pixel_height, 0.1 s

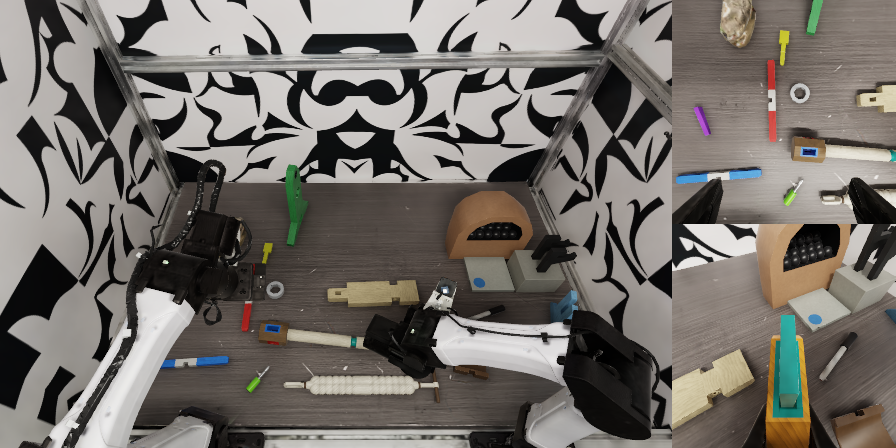R 215 753 374, 44 50 75, 87 -2 -49, 20. L -198 653 382, 1 88 47, 100 0 -1, 90. Camera 882, 0 78 63, 100 0 0

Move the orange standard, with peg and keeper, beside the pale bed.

R438310129500500500513 L236283229500500500501
